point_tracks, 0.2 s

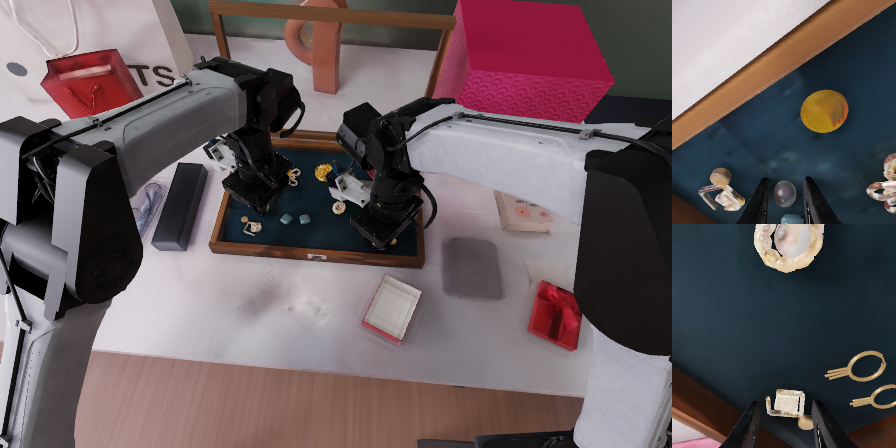R 75 23 604, -2 52 86, 68 -62 39, 39. L -127 -34 636, -4 54 84, 60 -65 45, 27. Camera 553, 3 -51 -86
0: (390.8, 196.3, 0.501)
1: (368.9, 248.6, 0.592)
2: (391.0, 226.6, 0.615)
10: (255.3, 158.6, 0.535)
11: (274.1, 197.0, 0.646)
12: (256.0, 213.4, 0.625)

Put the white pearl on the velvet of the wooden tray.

0: (390.3, 197.5, 0.504)
1: (368.7, 249.0, 0.595)
2: (390.5, 227.8, 0.618)
10: (257.5, 157.0, 0.538)
11: (276.6, 194.0, 0.651)
12: (258.4, 210.9, 0.630)
